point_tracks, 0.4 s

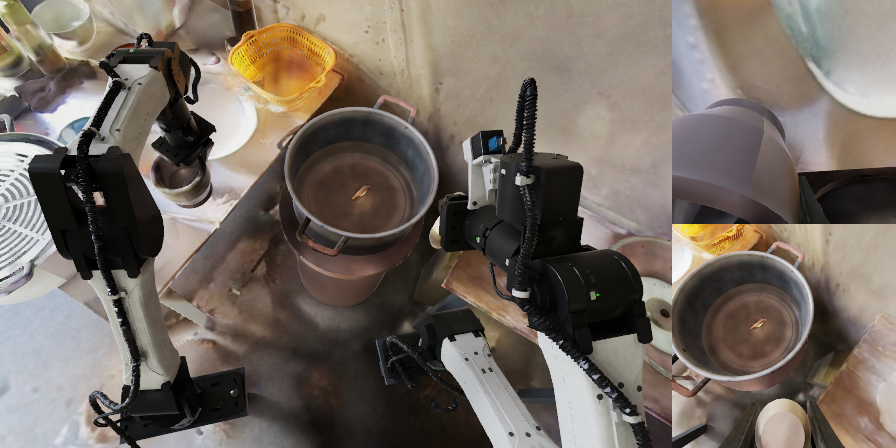R 175 -28 538, -11 -34 93, 99 -8 9, 33. L -282 -126 749, -5 39 92, 58 -74 34, 21. Camera 727, 5 -42 -91
0: (498.5, 235.0, 0.425)
1: (437.9, 206.4, 0.535)
2: (472.9, 203.8, 0.540)
10: (177.5, 124.7, 0.638)
11: (204.9, 155.5, 0.756)
12: (190.7, 168.9, 0.742)

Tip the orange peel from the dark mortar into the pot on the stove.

0: (498.6, 235.0, 0.425)
1: (448.9, 205.7, 0.537)
2: (462.1, 204.6, 0.539)
10: (176.7, 126.8, 0.634)
11: (200.8, 163.3, 0.746)
12: (193.6, 169.9, 0.738)
